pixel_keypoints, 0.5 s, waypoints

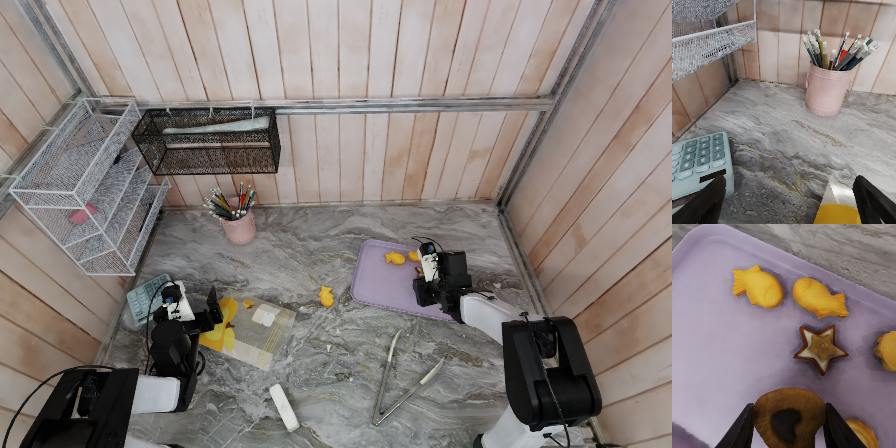R 235 161 956, -13 2 99, 97 -21 14, 48. L -348 176 875, -16 -63 76, 98 -18 6, 93. Camera 894, -2 -64 -77

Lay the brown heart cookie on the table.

R609596482578585485600578483 L351671500
